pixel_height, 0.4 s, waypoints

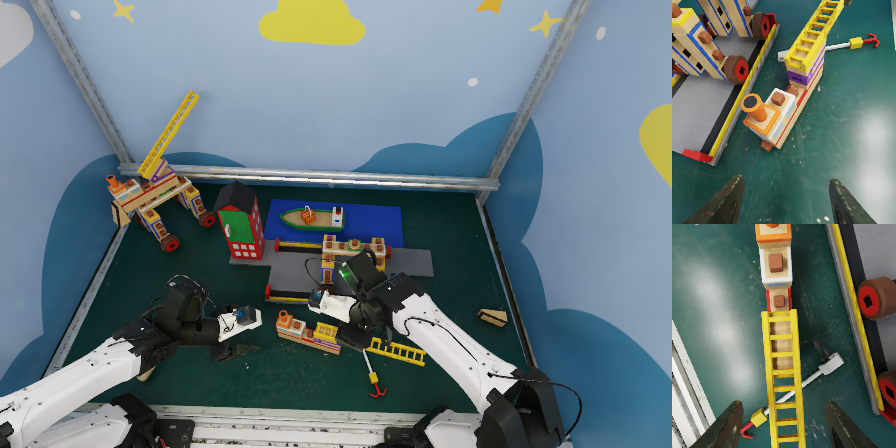R 49 770 318, -31 94 12, 32 -1 95, 57. L -159 792 314, 75 62 23, 21 11 -97, 61. Camera 901, 3 78 62, 100 -3 0

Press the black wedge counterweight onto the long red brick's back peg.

R360319172510536501501 L253333109500500500501
